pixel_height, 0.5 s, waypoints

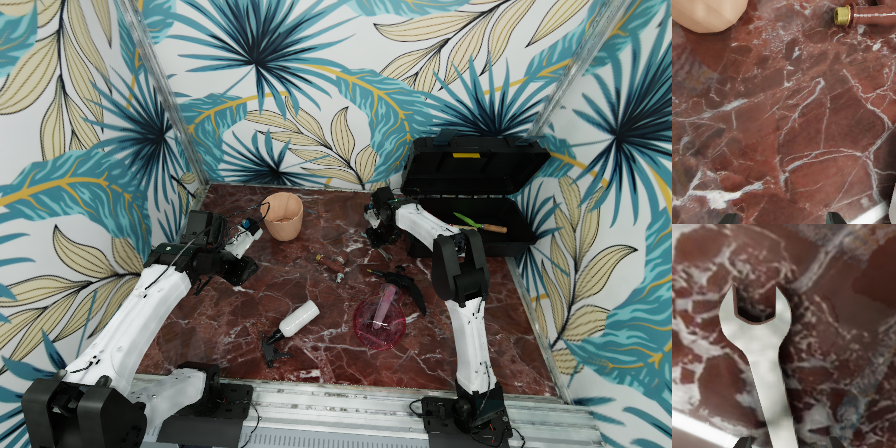R 166 799 573, -8 97 23, 92 -2 40, 36. L -203 644 388, 31 83 46, 83 -1 -55, 42. Camera 817, 2 77 63, 100 -3 0

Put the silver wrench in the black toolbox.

R377247000497500502464 L249265172500500500500
